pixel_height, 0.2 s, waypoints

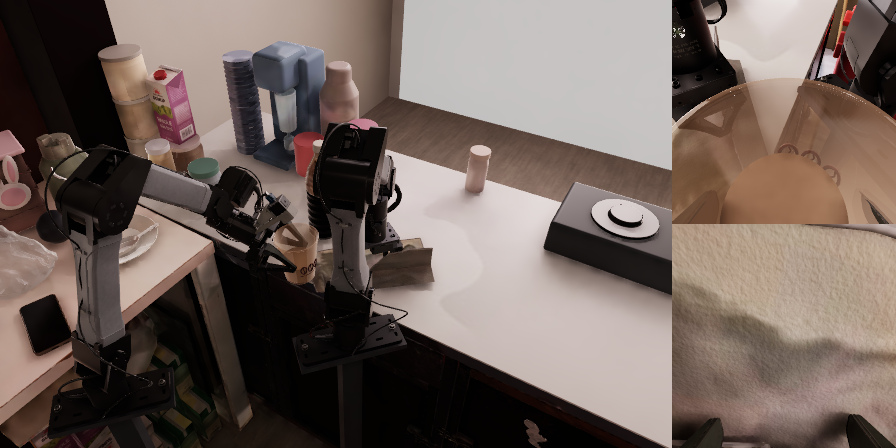R 60 818 848, 0 100 -3, 94 1 33, 70. L -99 726 788, 88 42 -25, -24 -7 -97, 79. Camera 837, -2 63 77, 100 2 0

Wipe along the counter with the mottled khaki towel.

R370269015498500501501 L296245135505501494499
